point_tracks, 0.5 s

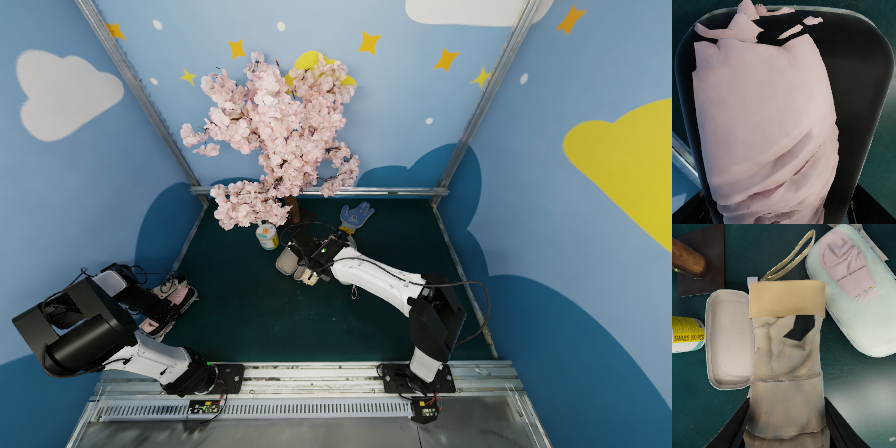R -58 127 733, -10 14 99, 83 56 0, 48. L -571 296 744, 0 60 80, 91 34 -25, 83. Camera 803, 2 -63 -78
0: (319.6, 263.4, 0.615)
1: (310.3, 256.5, 0.733)
2: (327.2, 267.9, 0.733)
10: (142.7, 299.9, 0.648)
11: (178.6, 318.1, 0.731)
12: (156.8, 304.7, 0.757)

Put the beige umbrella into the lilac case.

0: (306.2, 253.9, 0.651)
1: (300.3, 249.1, 0.769)
2: (313.9, 258.4, 0.770)
10: (142.6, 299.8, 0.648)
11: (174.0, 315.3, 0.736)
12: (161.0, 307.2, 0.752)
